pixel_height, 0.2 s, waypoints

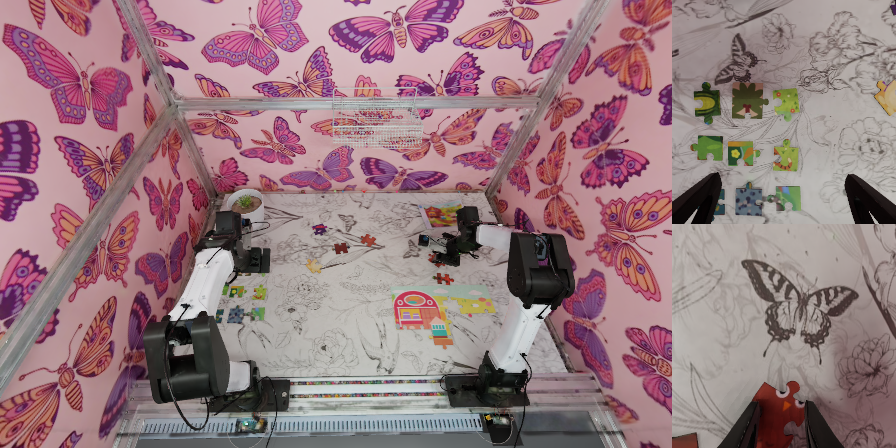R 351 861 559, -30 91 27, 22 -21 95, 35. L -250 738 452, -1 91 42, 100 0 2, 92. Camera 879, 0 77 63, 100 0 0

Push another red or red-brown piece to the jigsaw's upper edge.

R448261018502493496501 L250264141500500500501
